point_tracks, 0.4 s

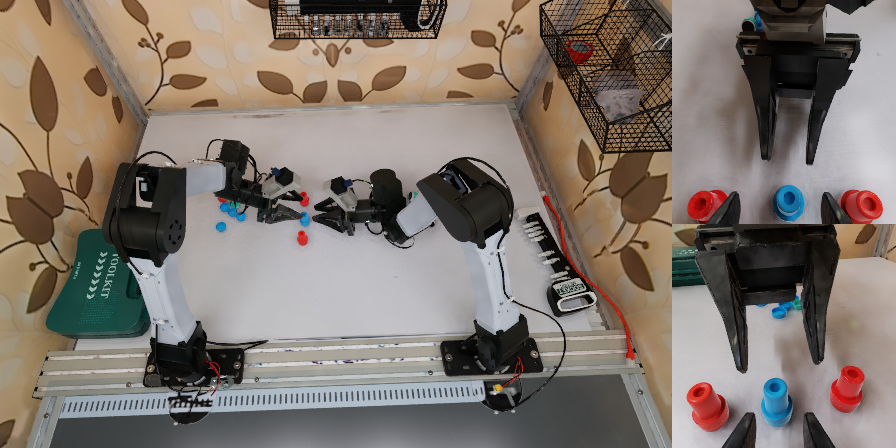R -43 -27 942, -97 3 24, 11 -83 55, 31. L -92 -41 928, 88 24 41, 0 86 -51, 50. Camera 831, -1 -52 -85
0: (366.8, 211.1, 0.913)
1: (316.8, 221.7, 0.928)
2: (319.6, 204.9, 0.955)
10: (249.6, 193.3, 0.879)
11: (297.2, 219.4, 0.910)
12: (298.6, 195.3, 0.946)

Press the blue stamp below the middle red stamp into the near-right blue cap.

0: (380.8, 202.3, 0.858)
1: (328.0, 211.4, 0.885)
2: (332.7, 193.7, 0.912)
10: (232.1, 193.6, 0.854)
11: (283.7, 213.8, 0.894)
12: (281.7, 191.9, 0.927)
